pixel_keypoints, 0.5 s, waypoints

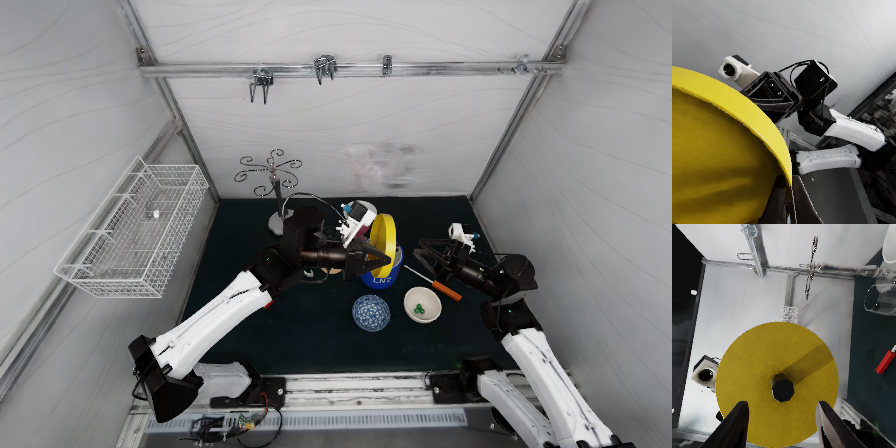R 205 59 648, -86 -44 25, -3 53 84, 49. L 103 75 575, 99 10 11, 8 32 -95, 4. Camera 888, 0 -64 -77

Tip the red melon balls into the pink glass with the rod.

R634569637587541685592546663 L504564556545602614543594598
